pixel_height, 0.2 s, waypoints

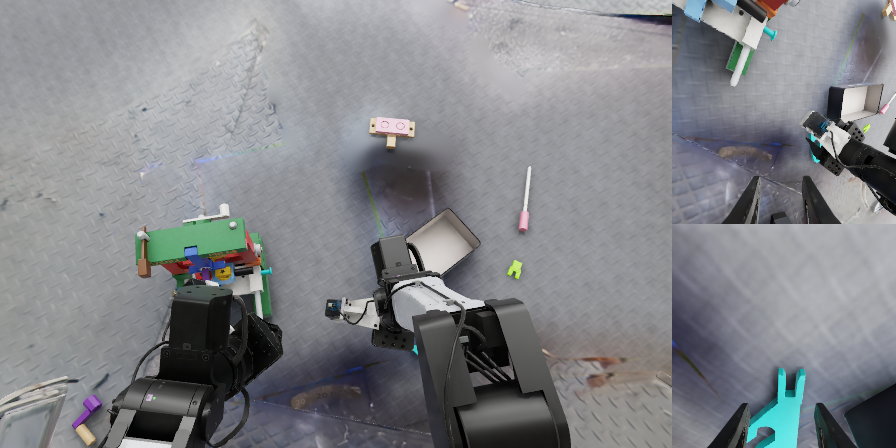R 98 842 129, 0 100 -1, 15 0 99, 48. L -98 664 82, 29 88 37, 73 -45 52, 32. Camera 875, 0 93 36, 100 0 0

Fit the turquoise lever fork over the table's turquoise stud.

R390322026503500500499 L267339211500500500501
